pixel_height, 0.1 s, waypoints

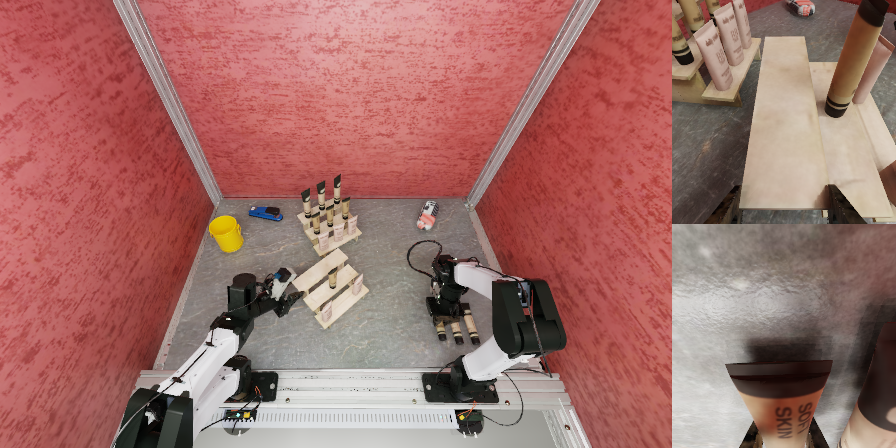R 344 878 301, 0 97 -26, 100 -1 -2, 25. L -115 776 372, 68 43 59, 65 0 -76, 51. Camera 894, 1 78 63, 100 -1 0

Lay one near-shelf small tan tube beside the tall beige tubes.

R439322017501500502513 L296288118500500500492
